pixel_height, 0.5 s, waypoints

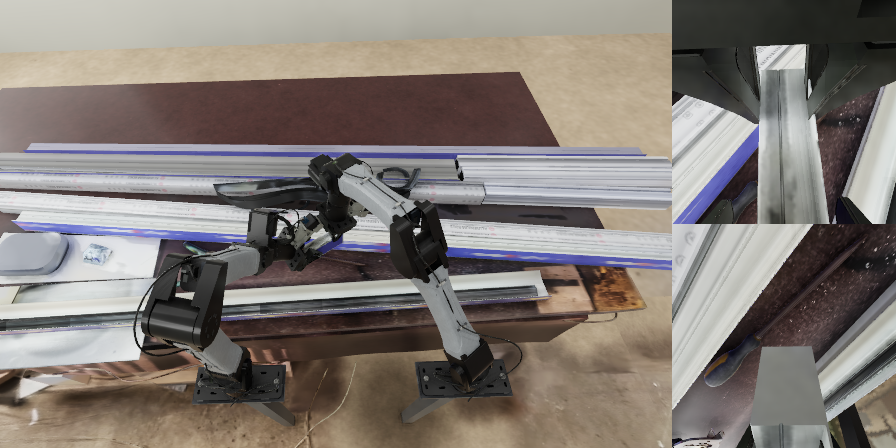R -27 818 520, -14 99 -9, 56 0 -83, 30. L -81 825 485, 65 63 42, 54 1 -84, 59. Camera 974, -2 83 56, 100 2 0

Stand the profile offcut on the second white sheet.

R333235156500500500470 L312250139498497502499
